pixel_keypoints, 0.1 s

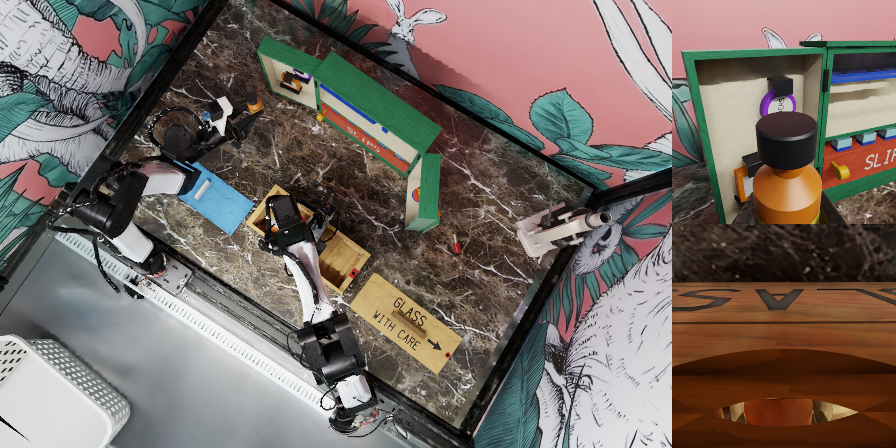R -77 52 1205, 4 8 100, 80 59 -8, 32. L -188 -266 1098, 83 -56 2, 56 82 -11, 31. Camera 1229, 0 -12 -99

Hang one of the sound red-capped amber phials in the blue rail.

R465527501464521501478537501 L375371500424338500414317499
